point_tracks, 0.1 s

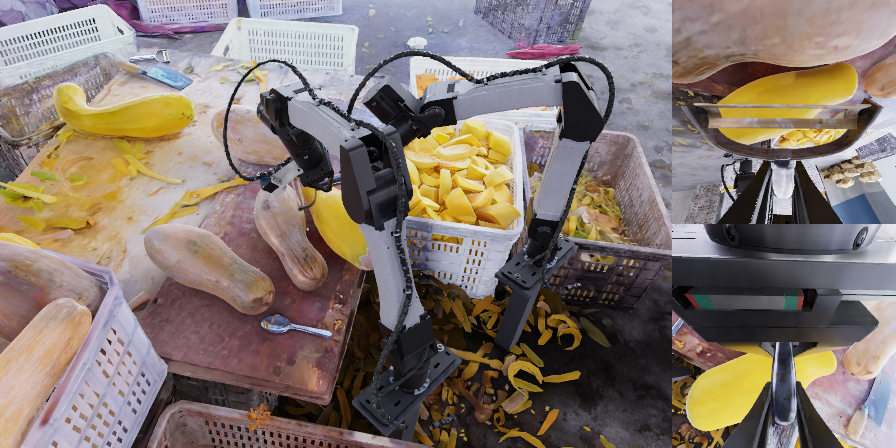R 23 -101 1122, -69 53 50, -24 -81 53, 24. L -22 -86 1126, 32 49 81, -25 -78 57, 23. Camera 1210, 1 -73 -69
0: (388.8, 141.5, 1.063)
1: (349.4, 184.1, 1.111)
2: (344.1, 168.1, 1.134)
10: (304.4, 149.4, 1.028)
11: (323.2, 176.0, 1.138)
12: (328.0, 191.1, 1.113)

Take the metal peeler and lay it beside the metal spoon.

0: (388.8, 141.4, 1.063)
1: (348.9, 182.7, 1.112)
2: (344.5, 169.4, 1.132)
10: (304.4, 149.4, 1.028)
11: (323.4, 176.6, 1.137)
12: (327.8, 190.4, 1.114)
